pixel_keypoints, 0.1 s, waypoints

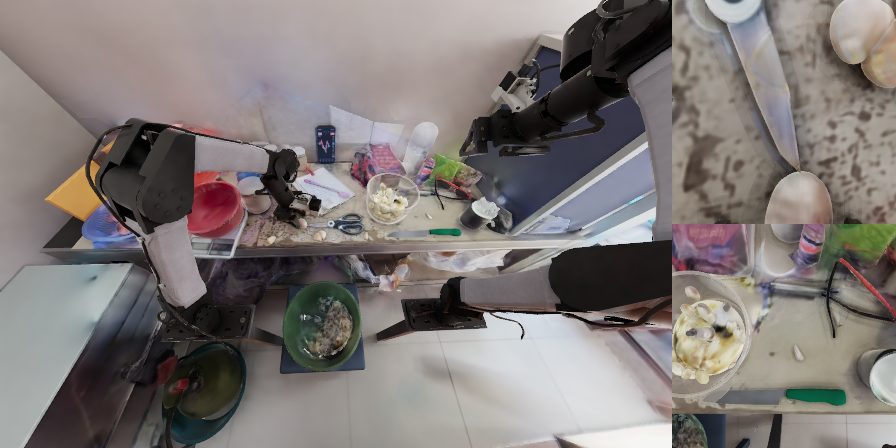R 333 -164 421, -4 8 100, 100 -1 4, 92. L -127 -15 659, 30 62 72, -27 78 -56, 53. Camera 555, 2 -58 -82

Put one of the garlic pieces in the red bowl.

R709338500 L448461508460513500469485510
